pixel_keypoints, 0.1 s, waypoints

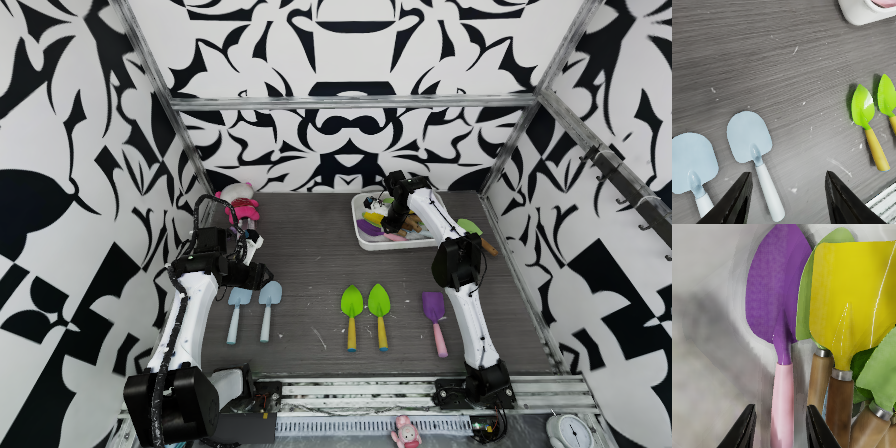R 191 10 1033, -10 46 88, 50 -74 44, 38. L -206 143 802, 41 21 89, 90 7 -43, 55. Camera 895, 0 -62 -78

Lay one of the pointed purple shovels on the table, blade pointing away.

R565478499553510503557495498 L395573499438580497415573502
